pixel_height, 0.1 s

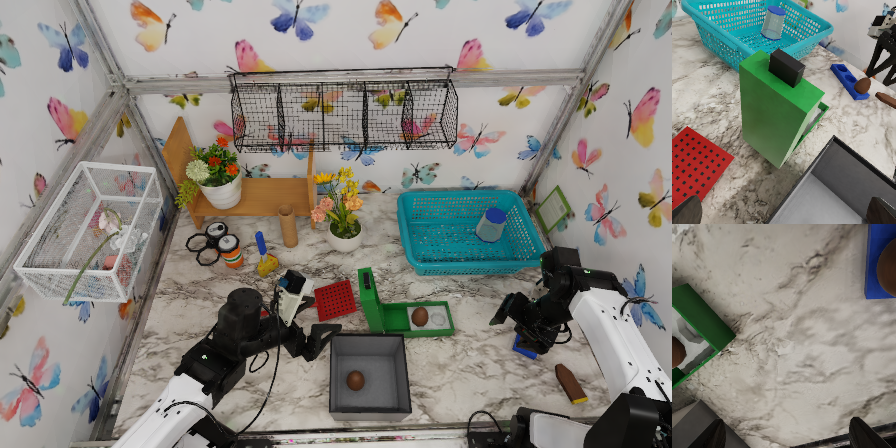R 359 764 345, -23 96 13, 74 26 -62, 66. L -36 683 345, 80 36 48, 58 -28 -76, 91. Camera 886, -1 76 65, 100 1 0

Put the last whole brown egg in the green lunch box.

R525330121491505489499 L321315206501500500501
